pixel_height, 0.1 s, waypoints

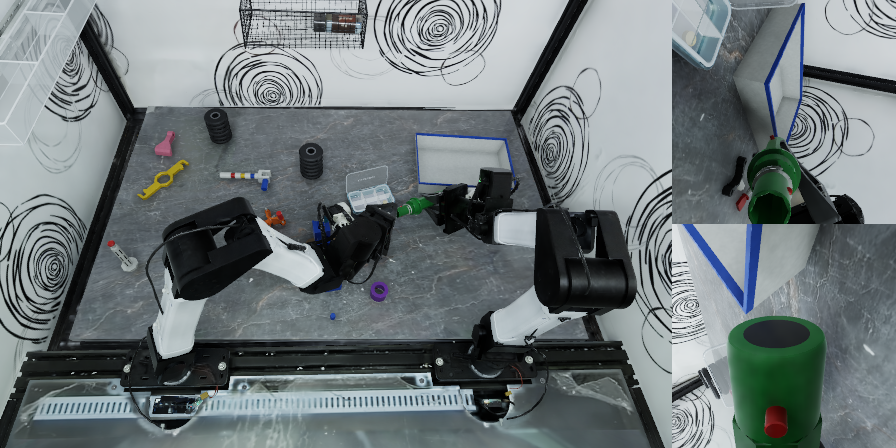R 237 774 557, -53 55 64, 14 80 -58, 26. L 136 740 486, 56 27 78, 7 -96 28, 56. Camera 860, 2 85 53, 100 -3 0

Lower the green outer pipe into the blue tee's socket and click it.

R428201086500500500487 L390217114499501501501
